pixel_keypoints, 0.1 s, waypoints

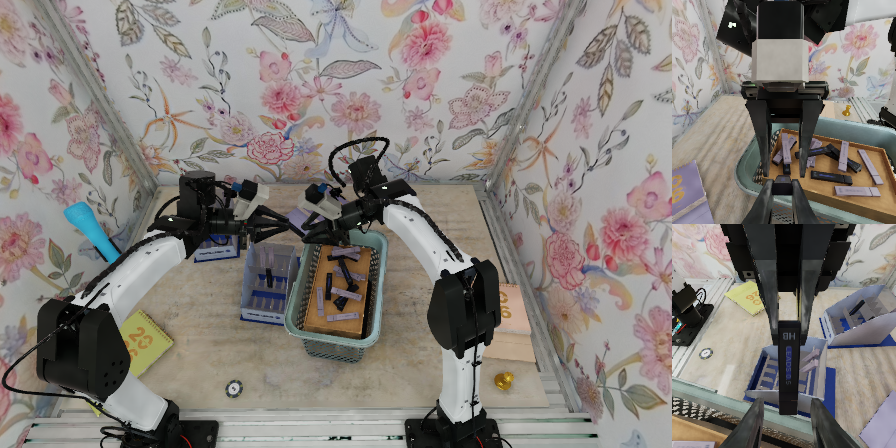R -65 20 795, -89 35 29, -9 -76 65, 34. L -113 0 764, 98 4 20, 9 77 -64, 13. Camera 884, -1 -63 -78

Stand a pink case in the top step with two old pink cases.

R526483480479531485479499492 L387495498444507501444493496
